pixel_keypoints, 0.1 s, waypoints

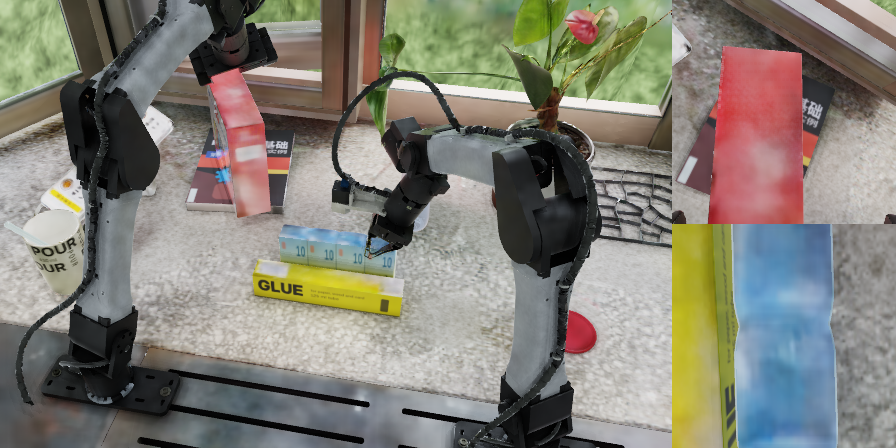R 62 38 1053, -44 63 64, 19 -63 75, 30. L -174 -270 1070, -7 13 99, 93 -34 11, 93. Camera 833, 2 -73 -68

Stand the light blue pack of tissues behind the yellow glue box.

R568459498528535502531512493 L395244513432285510370310506
